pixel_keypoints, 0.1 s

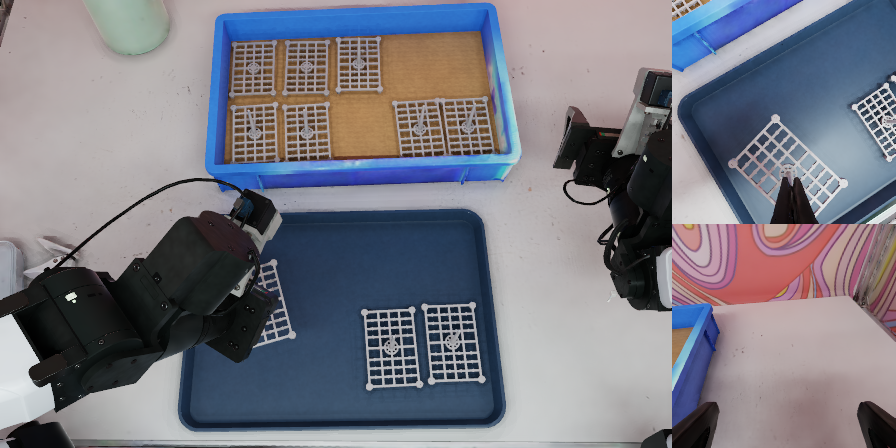R 337 -127 729, 13 -74 66, 99 12 -6, 96. L -92 76 641, 32 -3 95, 85 45 -27, 4. Camera 725, -3 -41 -91

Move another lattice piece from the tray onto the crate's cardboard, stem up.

R796447500 L372566498438560498425546496
